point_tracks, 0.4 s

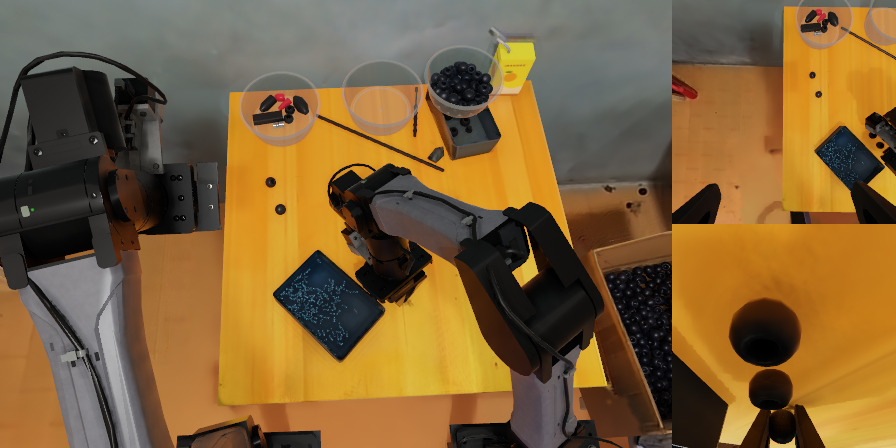R 104 114 842, 22 60 77, 77 -59 24, 18. L -187 -30 581, -2 -9 100, 100 -6 1, 92. Camera 834, -2 -40 -92
0: (390.6, 253.2, 0.750)
1: (392.2, 302.4, 0.837)
2: (409.6, 287.8, 0.847)
10: (125.8, 202.3, 0.461)
11: (217.6, 194.0, 0.581)
12: (116.2, 199.7, 0.580)

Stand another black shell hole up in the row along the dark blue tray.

0: (393.6, 252.1, 0.736)
1: (388.8, 303.0, 0.825)
2: (413.5, 282.3, 0.838)
10: (138.4, 191.6, 0.485)
11: (207.4, 191.6, 0.603)
12: (156.3, 198.7, 0.606)
